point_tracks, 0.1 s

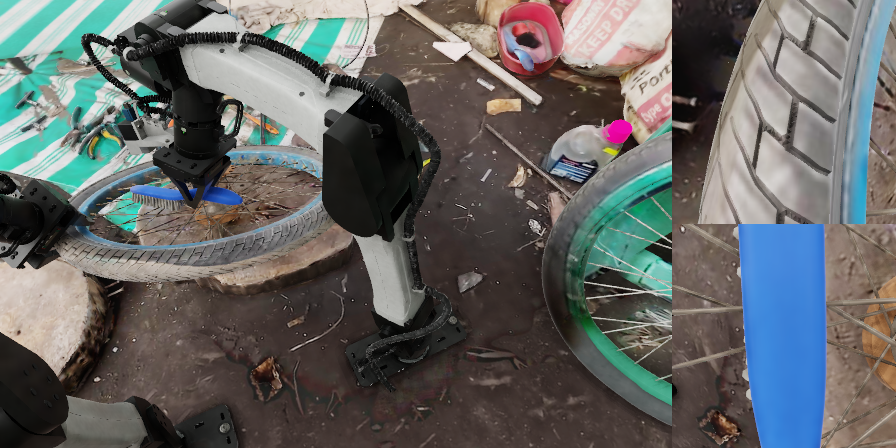R -205 -40 595, -24 70 67, 33 -59 74, 19. L -391 14 605, 11 17 98, 60 -80 7, 47. Camera 694, -1 -54 -84
0: (197.5, 126.0, 0.514)
1: (189.0, 203.9, 0.580)
2: (204.5, 189.5, 0.609)
10: (0.9, 218.5, 0.488)
11: (89.4, 215.6, 0.608)
12: (60.6, 251.2, 0.603)

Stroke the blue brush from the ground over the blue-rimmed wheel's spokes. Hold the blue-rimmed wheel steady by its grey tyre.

0: (208.8, 126.2, 0.535)
1: (204.1, 198.1, 0.608)
2: (211.4, 190.9, 0.623)
10: (0.9, 218.2, 0.488)
11: (88.2, 216.8, 0.607)
12: (61.9, 249.4, 0.603)
